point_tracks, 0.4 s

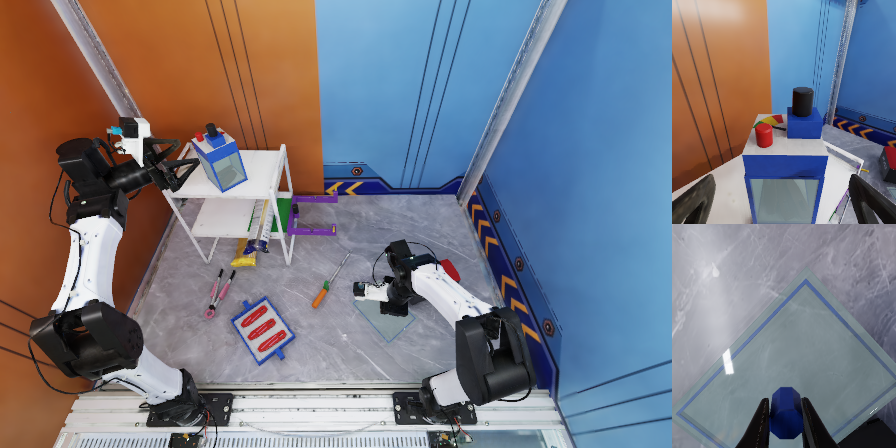R 138 239 854, -25 58 78, 10 -78 62, 22. L -352 -165 687, 73 -52 44, 68 56 -47, 97. Camera 879, -1 -64 -76
0: (401.2, 289.9, 0.760)
1: (383.8, 314.0, 0.841)
2: (383.9, 300.1, 0.866)
10: (130.4, 176.1, 0.634)
11: (195.8, 164.7, 0.660)
12: (173.5, 142.1, 0.715)

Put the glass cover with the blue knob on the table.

0: (404.9, 295.0, 0.783)
1: (386.7, 315.5, 0.867)
2: (386.5, 309.0, 0.880)
10: (130.5, 176.2, 0.634)
11: (195.9, 164.8, 0.660)
12: (173.5, 142.2, 0.715)
